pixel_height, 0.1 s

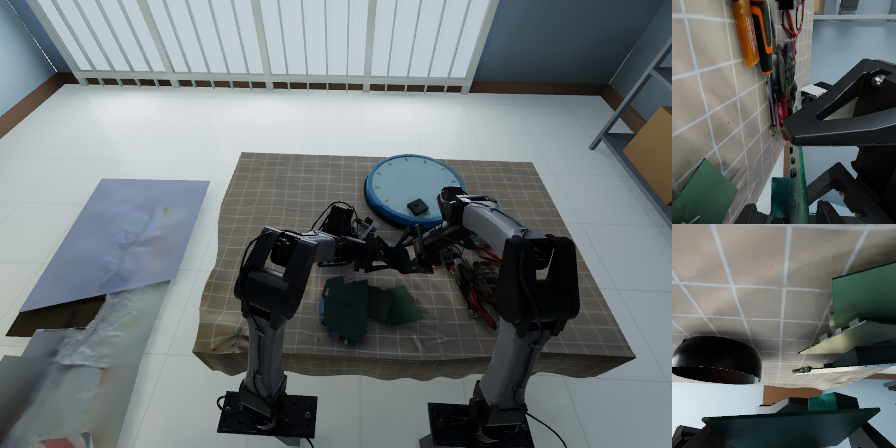R 174 718 463, -65 76 1, 2 2 -100, 73. L 144 718 457, 93 35 -7, 35 -94 0, 35. Camera 824, 0 78 63, 100 1 0

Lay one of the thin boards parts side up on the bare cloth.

R406258104500502496486 L390257111502497500501
